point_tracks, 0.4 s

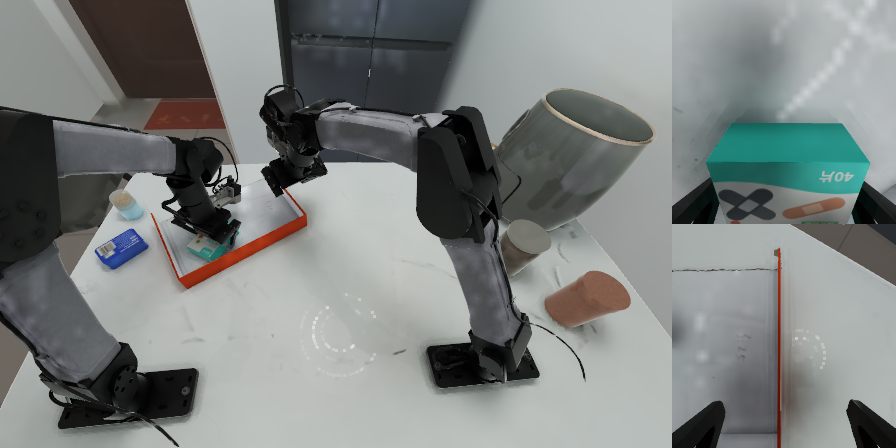R -110 -105 661, -29 23 93, 81 -45 37, 91. L -293 31 646, -5 60 79, 91 35 -21, 90. Camera 568, 4 -60 -80
0: (299.7, 159.7, 0.550)
1: (271.4, 190.7, 0.641)
2: (310.7, 173.2, 0.682)
10: (196.7, 203.8, 0.550)
11: (233.7, 245.2, 0.634)
12: (196.4, 228.7, 0.657)

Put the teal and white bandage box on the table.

0: (299.3, 158.8, 0.548)
1: (272.6, 189.2, 0.641)
2: (308.7, 173.1, 0.678)
10: (196.7, 204.5, 0.550)
11: (231.9, 245.3, 0.635)
12: (197.7, 230.2, 0.656)
